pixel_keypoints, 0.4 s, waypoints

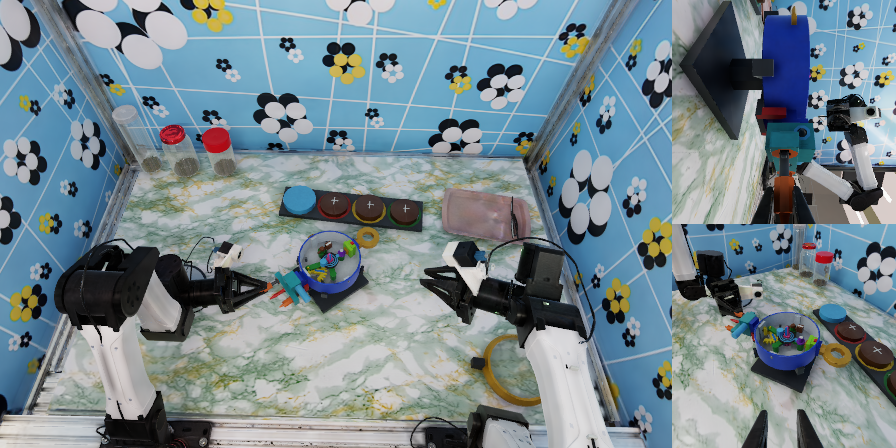R 170 98 746, -83 -19 53, 49 -72 50, 19. L -159 135 877, 99 -8 10, 4 -57 -82, 12. Camera 884, 1 -56 -83

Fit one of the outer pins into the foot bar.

R661609500590591501597569497 L371599502428588508429595497
